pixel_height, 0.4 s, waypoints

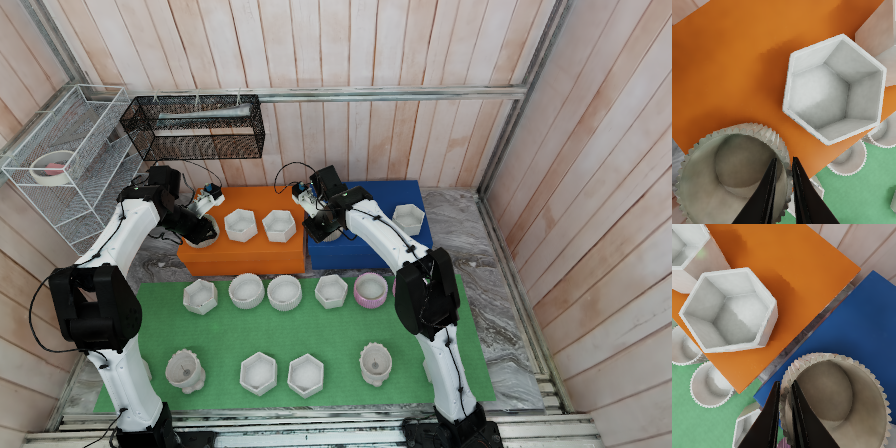R -69 733 596, -41 82 39, 69 0 72, 14. L -345 733 583, 28 89 36, 81 -2 -58, 14. Camera 885, -1 77 64, 100 1 0

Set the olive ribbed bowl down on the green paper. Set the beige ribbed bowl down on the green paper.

R314228152500500500486 L211234149500500501486
